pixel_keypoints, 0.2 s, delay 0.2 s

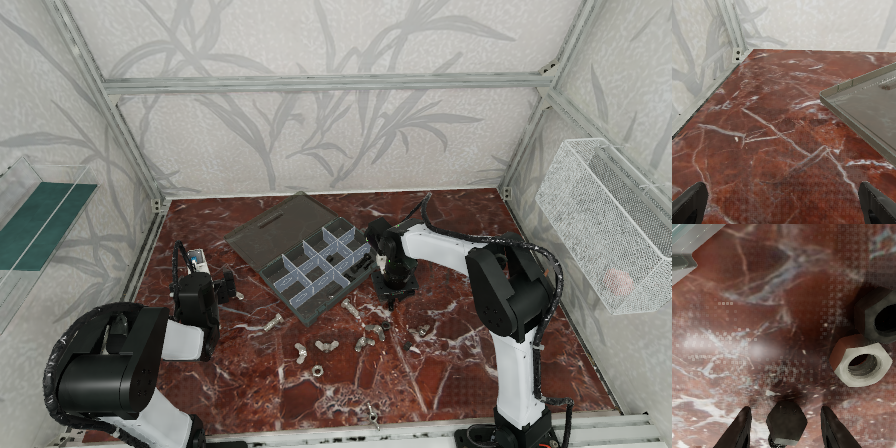R 140 192 900, 1 68 73, 98 -15 13, 43. L -327 127 875, -31 -42 85, 95 -18 26, 93. Camera 816, 0 -67 -74

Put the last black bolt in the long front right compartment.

R560571496551612499558610493 L369621500
